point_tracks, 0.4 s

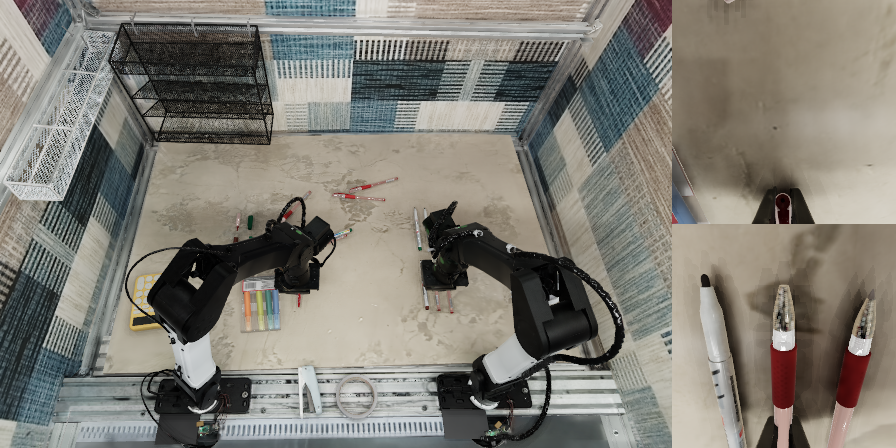R 249 155 1027, -1 51 86, 100 -1 1, 8. L -90 163 1022, -2 53 85, 100 1 1, 9. Camera 980, 1 -51 -86
0: (448.2, 266.1, 0.924)
1: (431.1, 286.6, 1.027)
2: (442.2, 286.4, 1.027)
10: (296.3, 268.9, 0.920)
11: (305.3, 290.0, 1.023)
12: (293.6, 289.9, 1.022)

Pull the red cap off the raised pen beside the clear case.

0: (448.3, 266.4, 0.924)
1: (433.0, 287.4, 1.026)
2: (441.1, 287.3, 1.026)
10: (295.7, 268.4, 0.917)
11: (303.3, 289.5, 1.019)
12: (295.2, 289.5, 1.019)
